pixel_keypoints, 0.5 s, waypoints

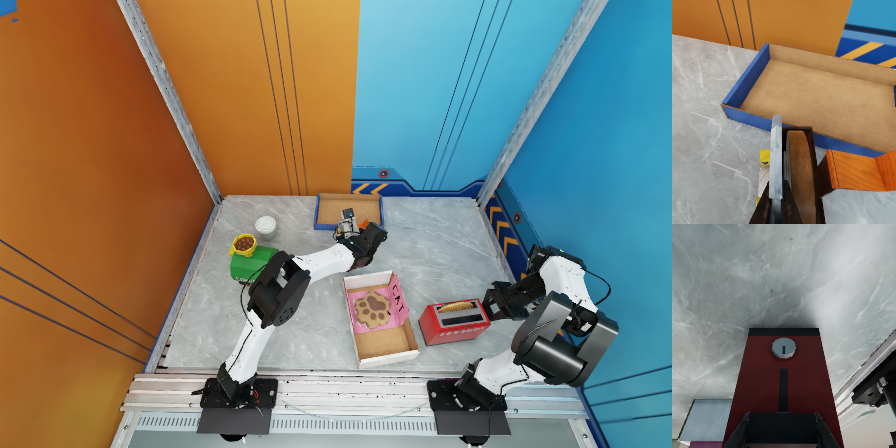R 433 252 788, -36 63 69, 13 76 -63, 36. L 33 30 966, -25 -35 90, 96 -23 17, 5. Camera 882, 0 -64 -77

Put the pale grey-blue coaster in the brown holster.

R685603500649627486653637515 L520535502512512501508514502
